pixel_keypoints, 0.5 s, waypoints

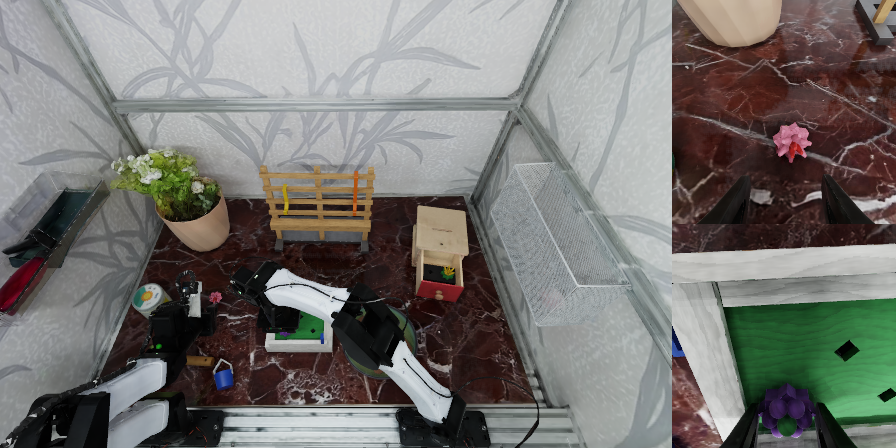R -136 280 868, 6 66 75, 100 -1 -7, 36. L -364 234 911, 1 -26 97, 100 0 -1, 49. Camera 898, -1 -63 -78

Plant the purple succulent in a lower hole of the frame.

R441623490436654492461655492 L355661501385623502359624499
